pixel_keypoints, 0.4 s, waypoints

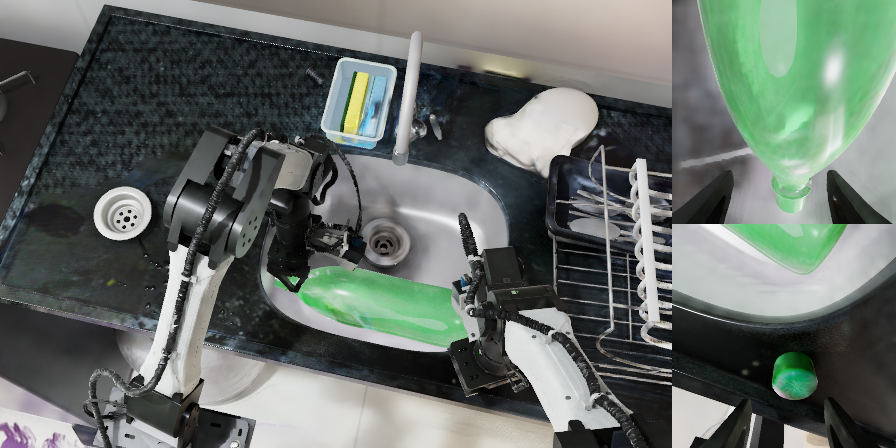R 206 209 998, 0 46 89, 95 -27 14, 52. L -61 78 1196, 4 69 72, -23 71 -66, 67. Camera 1029, 0 -41 -91

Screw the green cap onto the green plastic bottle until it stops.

R660678514622723515666702513 L458514510455618506469557510
